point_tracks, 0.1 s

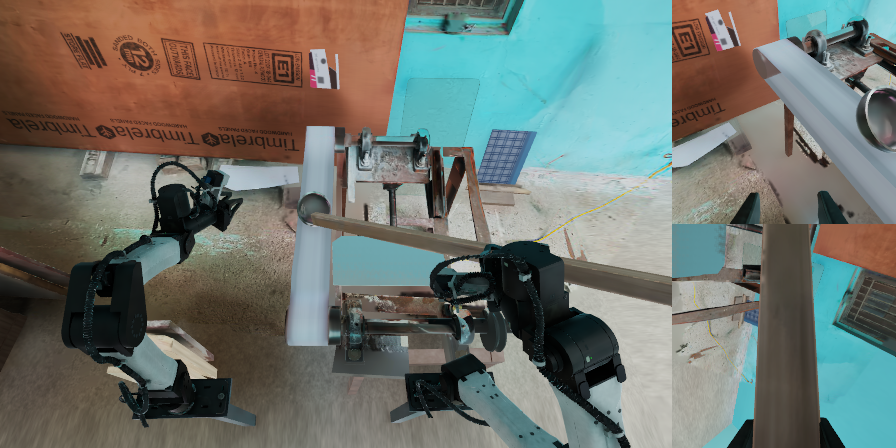R 280 60 664, 10 -38 92, -22 -91 -35, 34. L -268 -66 972, 50 -45 74, 83 48 -28, 34. Camera 1804, 2 -51 -86
0: (515.2, 294.8, 0.553)
1: (493.3, 270.8, 0.673)
2: (491.1, 244.3, 0.654)
10: (198.1, 218.6, 0.883)
11: (241.5, 203.4, 0.965)
12: (225.9, 194.0, 0.979)

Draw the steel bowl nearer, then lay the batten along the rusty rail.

0: (516.8, 317.8, 0.562)
1: (492.3, 289.8, 0.680)
2: (489.6, 280.2, 0.675)
10: (198.1, 218.7, 0.883)
11: (241.6, 203.4, 0.965)
12: (225.9, 194.0, 0.980)
